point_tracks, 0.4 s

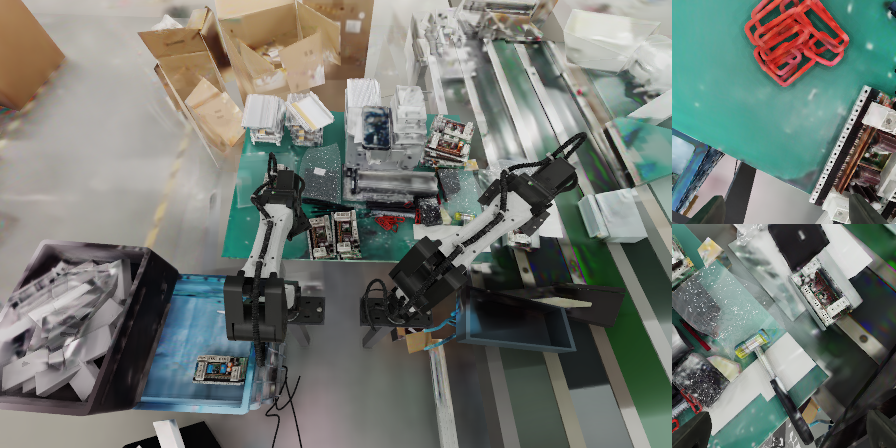R 437 -38 780, 36 3 93, 72 62 -30, 94. L -139 25 893, -10 29 95, 87 -45 22, 73. Camera 905, 2 -46 -89
0: (517.2, 205.0, 0.668)
1: (488.9, 195.7, 0.797)
2: (529.0, 222.9, 0.762)
10: (285.8, 220.3, 0.779)
11: (302.5, 225.5, 0.904)
12: (273.7, 239.9, 0.883)

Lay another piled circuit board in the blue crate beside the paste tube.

0: (517.3, 204.9, 0.668)
1: (488.9, 195.6, 0.797)
2: (529.2, 222.8, 0.762)
10: (333.8, 210.3, 0.770)
11: (348.3, 220.3, 0.892)
12: (314.0, 226.3, 0.880)
